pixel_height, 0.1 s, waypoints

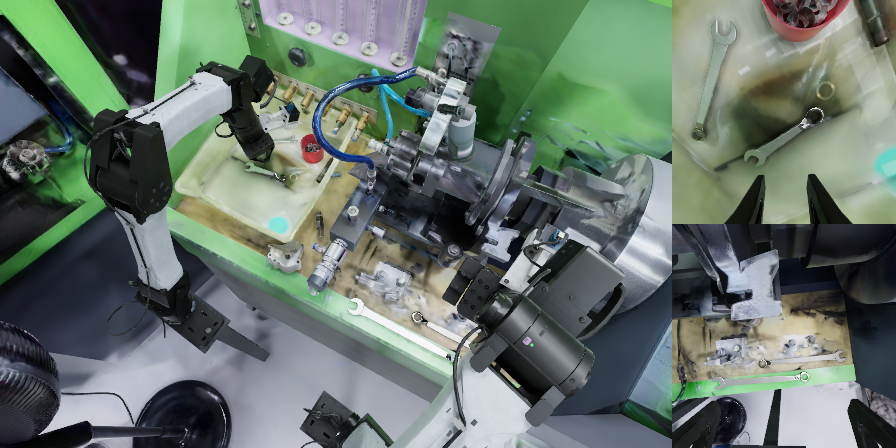R 231 546 131, 25 88 41, 84 1 -54, 95. L -176 763 526, 9 99 5, 52 0 -86, 32. Camera 853, 0 91 41, 100 0 0

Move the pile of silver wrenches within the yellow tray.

L262153089499578502501
